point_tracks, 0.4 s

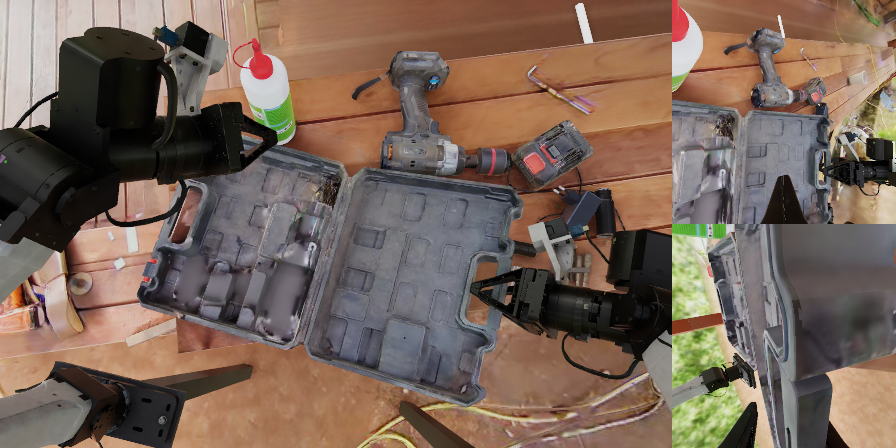R 204 95 644, -77 -9 64, 56 40 73, 38. L -77 -96 531, 69 -19 70, 71 0 -70, 0. Camera 769, 0 -25 -97
0: (581.0, 311.2, 0.568)
1: (477.6, 286.9, 0.623)
2: (491.4, 299.4, 0.665)
10: (167.4, 146.8, 0.447)
11: (272.8, 137.4, 0.524)
12: (261.9, 139.6, 0.538)

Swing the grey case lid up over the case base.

0: (587.3, 299.2, 0.502)
1: (475.3, 264.8, 0.564)
2: (488.5, 279.5, 0.599)
10: (166.7, 147.7, 0.447)
11: (271.8, 138.6, 0.524)
12: (260.9, 140.8, 0.538)
